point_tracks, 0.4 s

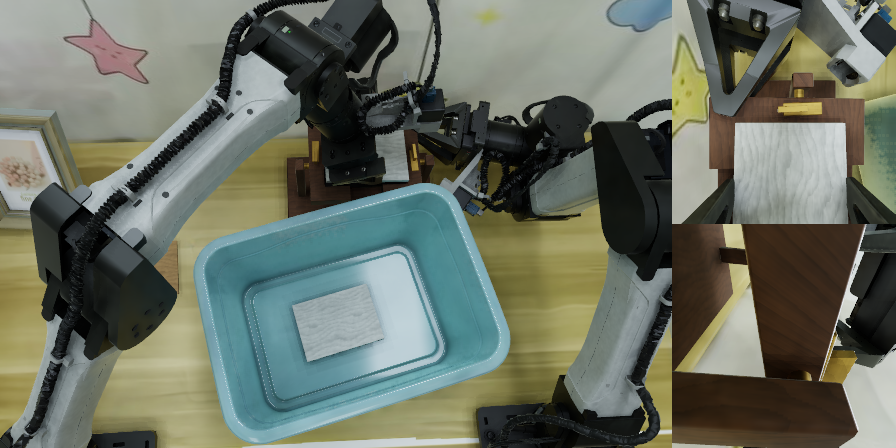R 109 -136 709, -98 -19 2, 2 -23 -97, 20. L 47 -97 670, 41 26 87, 6 95 -31, 79. Camera 726, 3 -33 -95
0: (499.1, 143.1, 0.706)
1: (411.8, 132.7, 0.729)
2: (416.8, 120.7, 0.690)
10: (333.7, 108.9, 0.565)
11: (374.6, 185.0, 0.655)
12: (368.4, 117.0, 0.685)

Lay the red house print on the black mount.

0: (499.8, 142.8, 0.704)
1: (412.8, 130.4, 0.721)
2: (416.5, 122.0, 0.692)
10: (336.6, 111.7, 0.579)
11: (380.3, 172.3, 0.674)
12: (375.5, 116.8, 0.692)
